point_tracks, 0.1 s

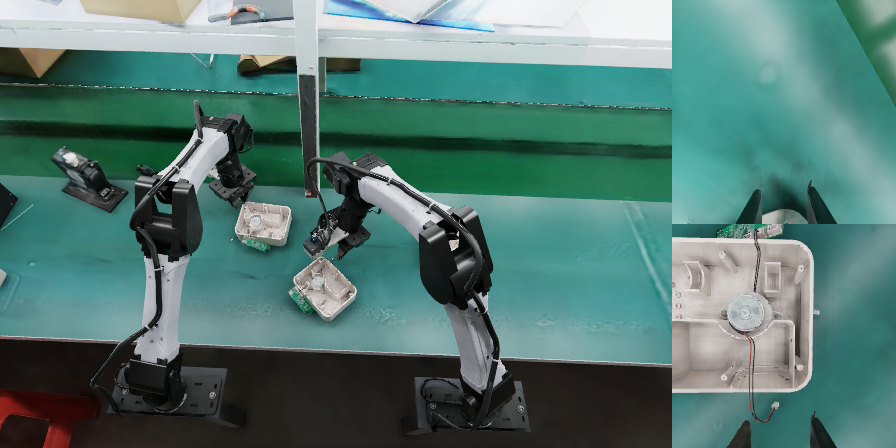R -3 62 911, -31 68 67, -67 -65 35, 32. L -253 -57 1027, -3 56 83, 65 -62 44, 24. Camera 884, 1 -51 -86
0: (352.2, 214.6, 0.831)
1: (342.3, 258.3, 0.902)
2: (327.1, 243.1, 0.920)
10: (230.0, 171.2, 0.927)
11: (245.2, 197.0, 1.037)
12: (232.3, 207.1, 1.017)

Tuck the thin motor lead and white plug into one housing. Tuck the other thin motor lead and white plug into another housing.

0: (352.6, 223.0, 0.848)
1: (343.5, 266.2, 0.917)
2: (328.5, 251.2, 0.936)
10: (230.3, 171.9, 0.921)
11: (246.0, 196.6, 1.031)
12: (233.1, 206.8, 1.013)
